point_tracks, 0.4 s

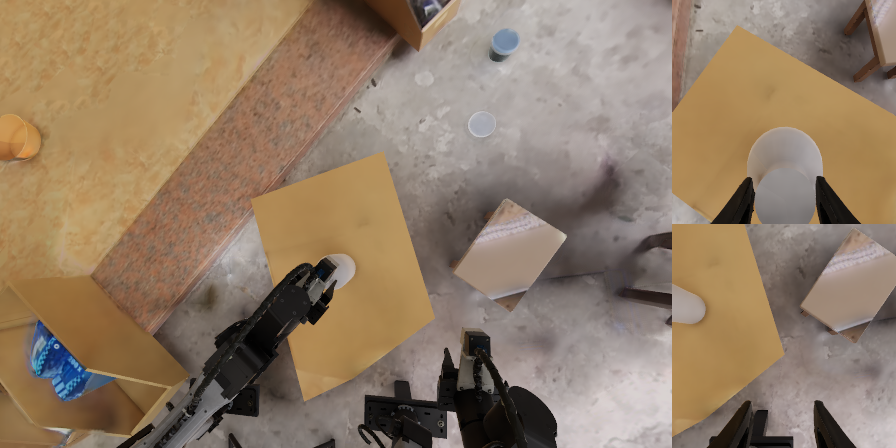R 225 239 560, 15 -37 92, 99 1 -16, 43. L -25 116 673, 50 -39 77, 75 64 -16, 45. Camera 1021, -16 -6 -99
0: (478.1, 419.1, 0.450)
1: (442.1, 354.8, 0.565)
2: (478.9, 357.5, 0.554)
10: (290.6, 310.9, 0.581)
11: (335.7, 287.3, 0.668)
12: (313.6, 267.3, 0.679)

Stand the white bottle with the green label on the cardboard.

0: (478.2, 419.1, 0.450)
1: (442.2, 354.8, 0.565)
2: (478.9, 357.4, 0.554)
10: (291.0, 311.6, 0.583)
11: (342.4, 294.0, 0.667)
12: (307.2, 262.4, 0.684)
